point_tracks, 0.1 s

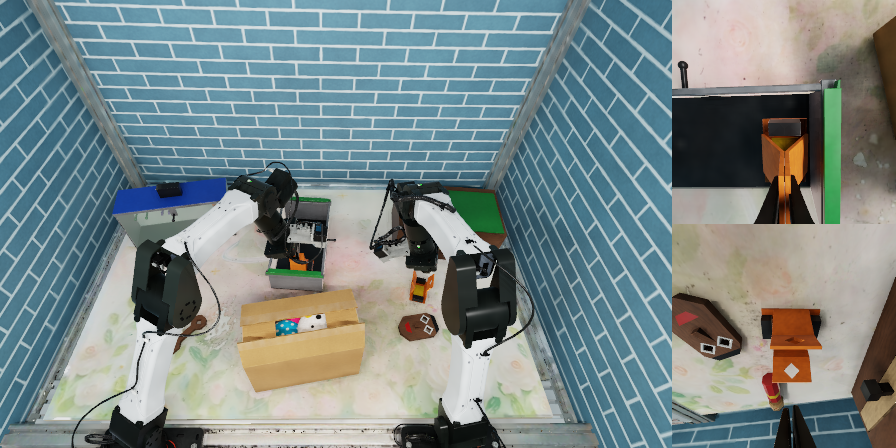R 221 111 902, 28 66 70, 23 -75 62, 0. L -101 80 923, 33 60 73, -8 78 -61, 6. Camera 875, 2 -64 -77
0: (420.2, 238.4, 0.818)
1: (425.7, 272.7, 0.896)
2: (426.4, 266.0, 0.908)
10: (273.8, 227.2, 0.836)
11: (294.7, 260.1, 0.915)
12: (296.3, 251.5, 0.931)

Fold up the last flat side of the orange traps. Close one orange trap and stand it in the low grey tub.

0: (418.0, 238.2, 0.773)
1: (418.2, 274.2, 0.855)
2: (419.1, 267.1, 0.867)
10: (278.4, 234.6, 0.861)
11: (294.5, 266.1, 0.943)
12: (295.6, 259.6, 0.956)
